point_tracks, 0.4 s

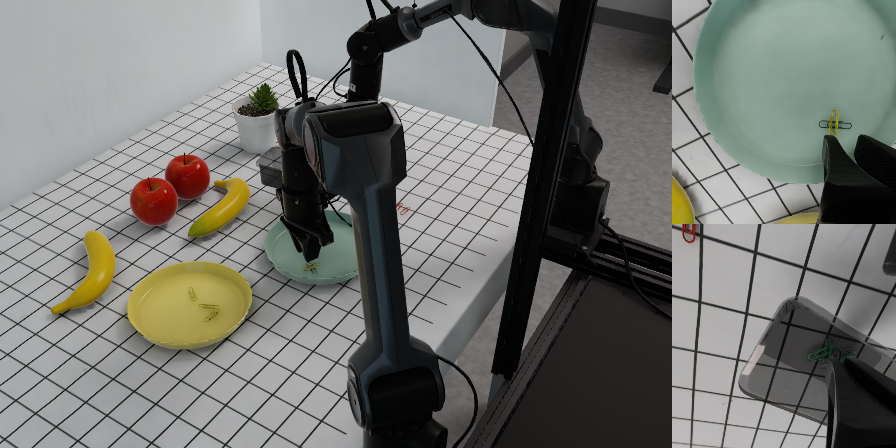R 46 -138 1432, -2 80 59, -94 -21 25, 7. L -44 40 1182, 6 78 62, 52 51 -69, 19. Camera 776, 1 -81 -59
0: (362.9, 95.2, 1.361)
1: (366.6, 153.3, 1.429)
2: (353.4, 150.7, 1.436)
10: (301.7, 188.1, 1.107)
11: (314.2, 256.2, 1.169)
12: (302.0, 243.0, 1.196)

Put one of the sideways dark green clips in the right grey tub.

0: (363.2, 93.0, 1.358)
1: (370.0, 151.8, 1.425)
2: (350.1, 147.8, 1.434)
10: (302.5, 191.8, 1.112)
11: (315.3, 259.6, 1.173)
12: (302.8, 246.1, 1.201)
